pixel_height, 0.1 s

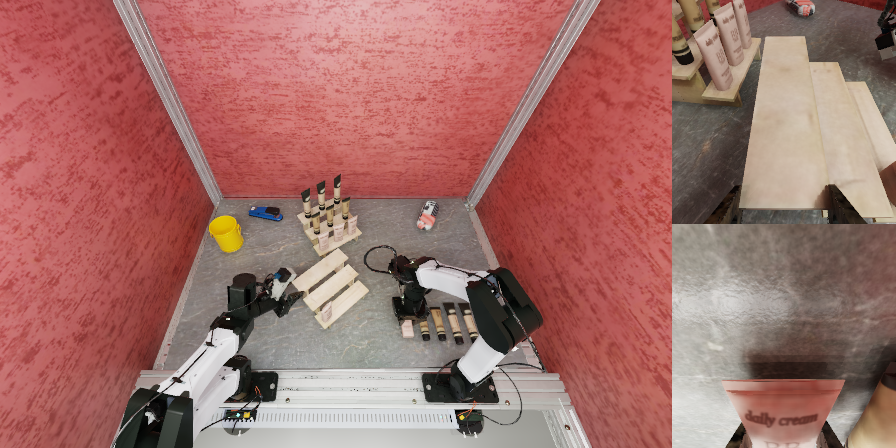R 238 878 301, 0 97 -26, 100 0 1, 37. L -115 776 371, 68 43 59, 66 0 -76, 51. Camera 894, 1 78 63, 100 -1 0

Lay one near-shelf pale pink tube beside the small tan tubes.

R407323016500500500497 L296288118500500500492
